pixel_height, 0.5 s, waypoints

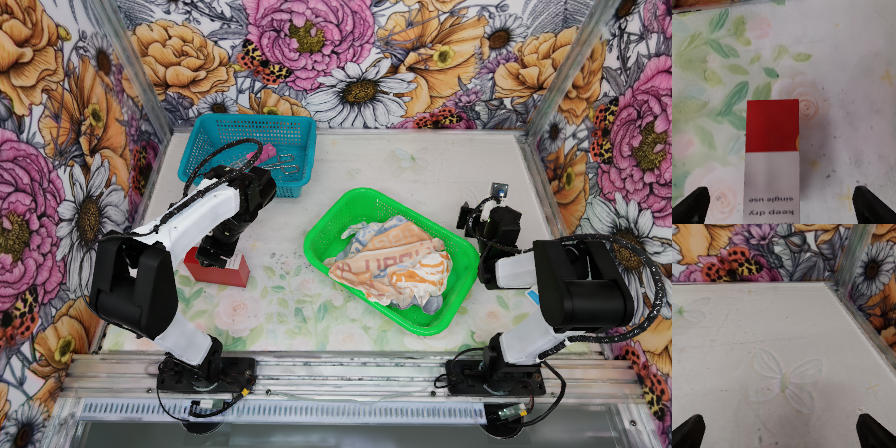R 372 789 562, 22 33 92, 98 -7 -20, 92. L -277 745 431, -55 83 7, 15 1 99, 87. Camera 888, 0 84 55, 100 0 0

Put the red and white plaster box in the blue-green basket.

R486208099500500500500 L216256095505500502491
